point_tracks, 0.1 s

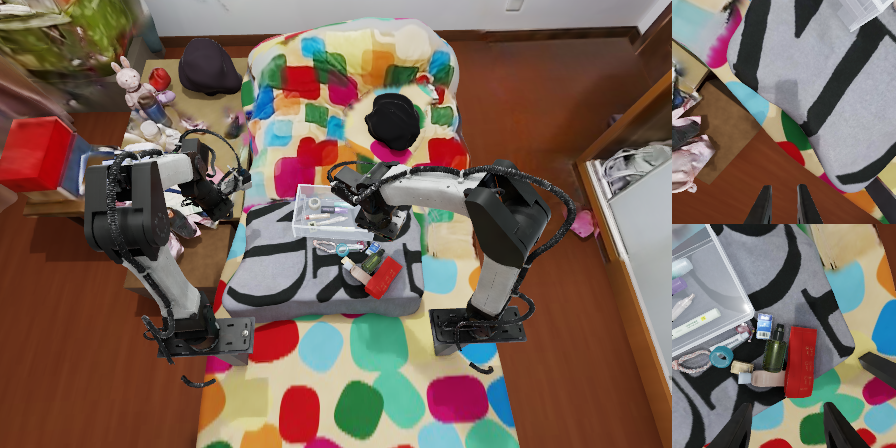R 119 11 887, 21 29 93, 87 39 -32, 47. L -296 -29 955, 17 37 91, 67 64 -38, 17. Camera 996, 0 -48 -88
0: (378.2, 212.9, 0.776)
1: (371.0, 223.2, 0.898)
2: (395.2, 233.6, 0.877)
10: (204.9, 193.6, 0.846)
11: (231.0, 217.8, 0.948)
12: (223.5, 209.3, 0.962)

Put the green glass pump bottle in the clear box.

0: (373.3, 223.9, 0.820)
1: (368.5, 233.7, 0.942)
2: (390.6, 245.3, 0.917)
10: (204.6, 193.2, 0.846)
11: (230.3, 217.4, 0.949)
12: (222.9, 208.9, 0.963)
